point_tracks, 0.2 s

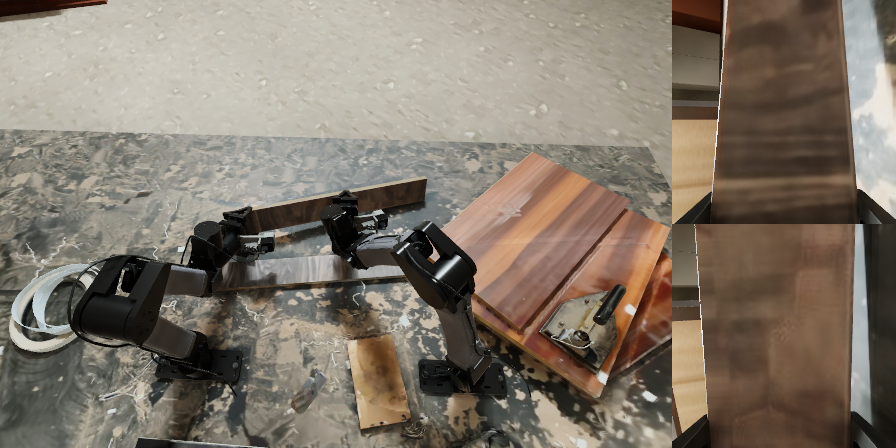R 32 -54 1004, 8 -59 80, 3 80 59, 79. L -234 -5 958, 37 -55 75, 6 82 57, 79. Camera 897, 0 -51 -86
0: (344.4, 230.4, 0.908)
1: (346.8, 190.7, 0.975)
2: (347.3, 219.1, 1.034)
10: (225.3, 248.1, 0.868)
11: (255.0, 236.5, 0.986)
12: (248.0, 207.1, 0.930)

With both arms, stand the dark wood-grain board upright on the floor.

0: (343.1, 229.6, 0.915)
1: (346.0, 190.9, 0.978)
2: (345.3, 211.2, 1.029)
10: (226.1, 248.7, 0.872)
11: (256.0, 233.9, 0.986)
12: (249.9, 207.5, 0.927)
